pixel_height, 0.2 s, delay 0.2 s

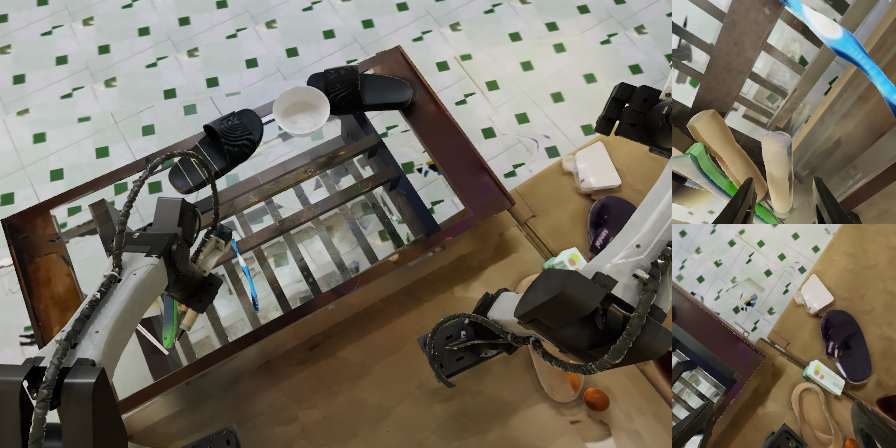R 415 543 341, 18 89 43, 91 1 -41, 93. L -244 814 174, 0 100 0, 88 0 -47, 40. Camera 860, 0 94 35, 100 0 0

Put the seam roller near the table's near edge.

L204294027500500500499
